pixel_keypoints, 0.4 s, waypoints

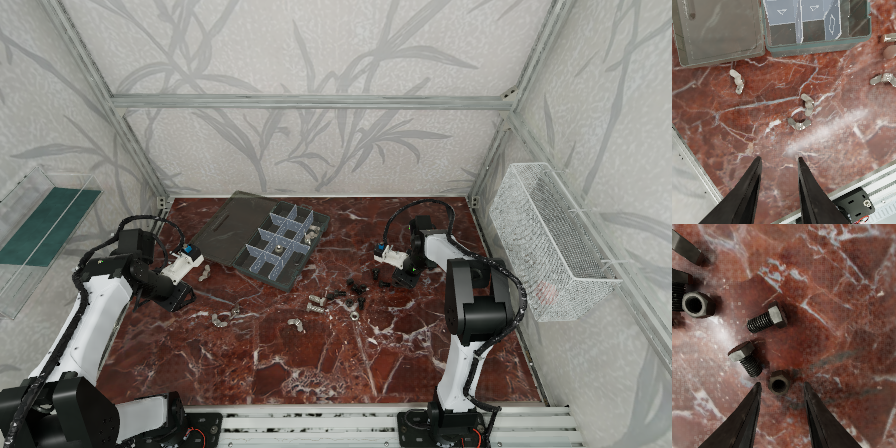R 189 164 989, -24 50 83, 49 -68 55, 41. L -369 175 811, 19 35 92, 86 39 -32, 34. Camera 888, 0 -64 -77

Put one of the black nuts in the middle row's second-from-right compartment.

R579559506557597501566571507 L318593500360613500344598500
